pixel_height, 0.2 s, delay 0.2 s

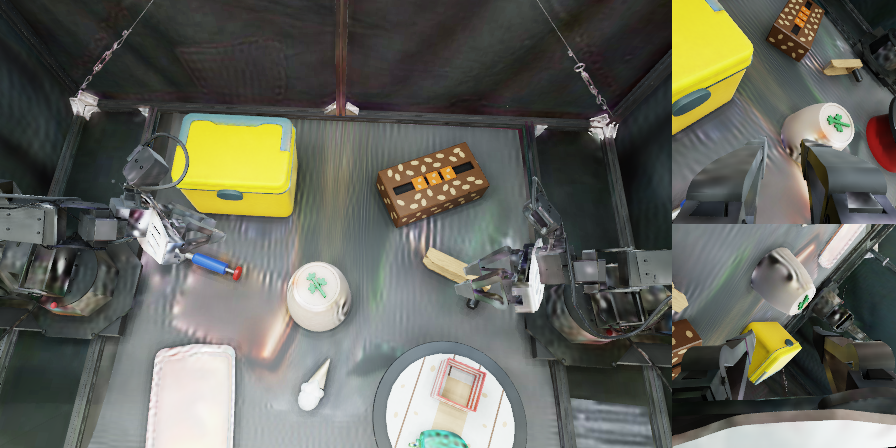R 200 675 182, -86 49 10, -44 -66 -61, 53. L -194 663 257, 74 63 24, 59 -43 -68, 26. Camera 871, 0 93 37, 100 0 0

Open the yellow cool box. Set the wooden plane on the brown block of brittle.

R468281169478520479493 L219226183502469520485
